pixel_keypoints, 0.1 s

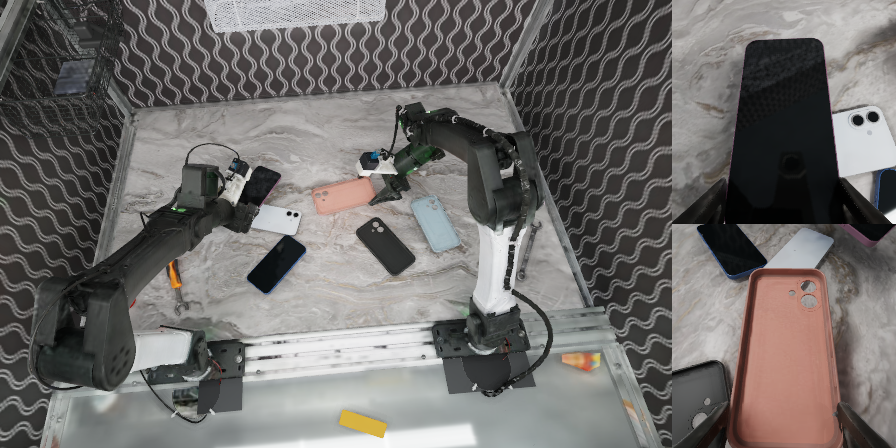R 77 -87 916, -72 48 49, -31 -87 39, 75. L -219 -43 880, 23 -18 96, 91 40 -15, 71. Camera 848, -2 -46 -89

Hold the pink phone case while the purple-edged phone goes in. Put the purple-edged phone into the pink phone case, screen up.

R572396531539453536531428520 L358485469404493467391470467
